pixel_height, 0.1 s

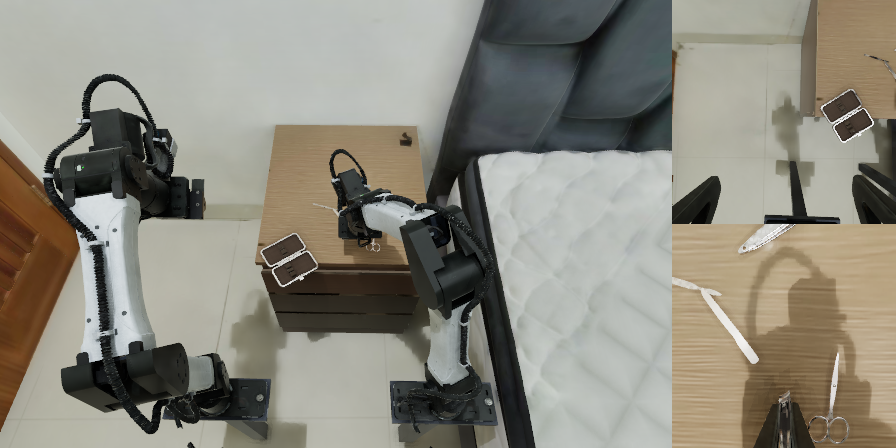R 54 858 553, 1 92 39, 100 0 -2, 8. L -293 582 432, -1 88 47, 100 0 1, 94. Camera 1374, 0 83 56, 100 0 0

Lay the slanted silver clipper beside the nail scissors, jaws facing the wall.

R358235495499500500492 L175205793
